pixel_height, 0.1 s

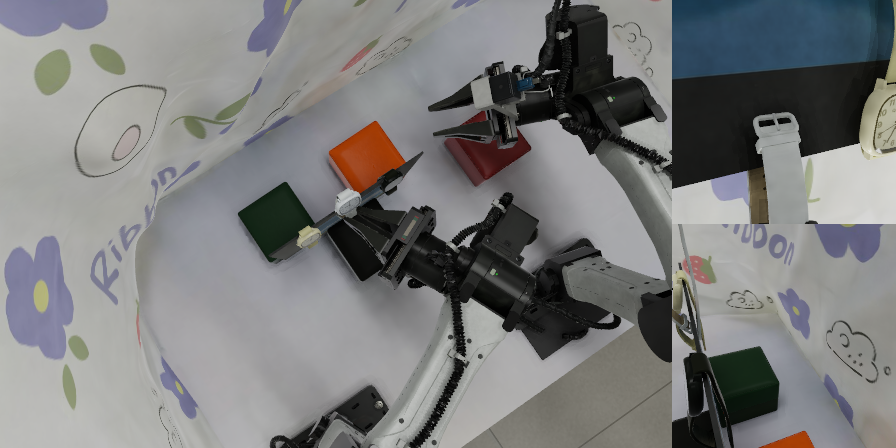R 134 699 215, -97 21 -16, -17 -7 98, 31. L 23 695 85, -82 27 51, -55 -7 -83, 13. Camera 977, 0 99 11, 100 0 0

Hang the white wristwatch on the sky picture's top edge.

R440120278500500500501 L356218270509500494496
